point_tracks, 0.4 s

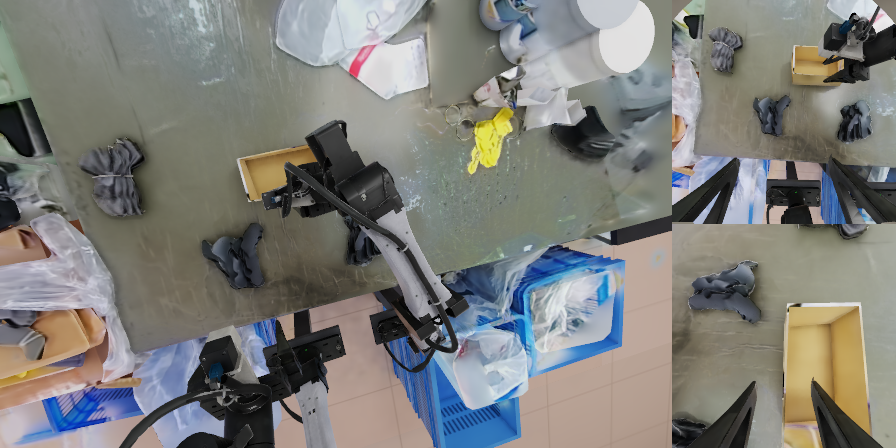R -90 -65 579, -66 2 75, -22 -96 -17, 52. L -137 178 415, -26 -59 77, 95 -27 12, 92. Camera 710, 17 16 -97
0: (330.5, 186.9, 0.489)
1: (298.7, 209.9, 0.585)
2: (290.4, 177.4, 0.572)
10: (248.6, 429.5, 0.323)
11: (283.0, 327.1, 0.421)
12: (211.4, 350.5, 0.408)

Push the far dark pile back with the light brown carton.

0: (329.5, 186.9, 0.499)
1: (297.7, 208.4, 0.594)
2: (290.0, 176.7, 0.581)
